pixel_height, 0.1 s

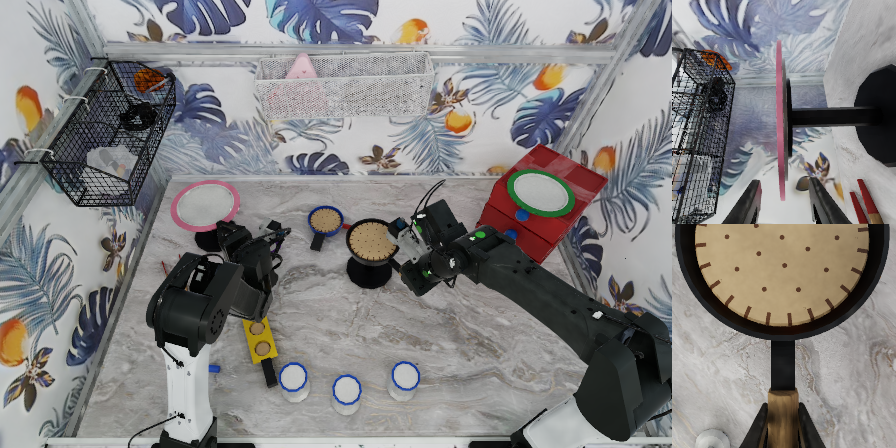R 159 726 438, -27 90 34, 79 0 62, 20. L -265 751 580, -64 2 77, -1 100 -3, 37. Camera 874, 0 78 62, 100 -1 0

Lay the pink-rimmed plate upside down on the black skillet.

R408279138499501500480 L222226125503499498499
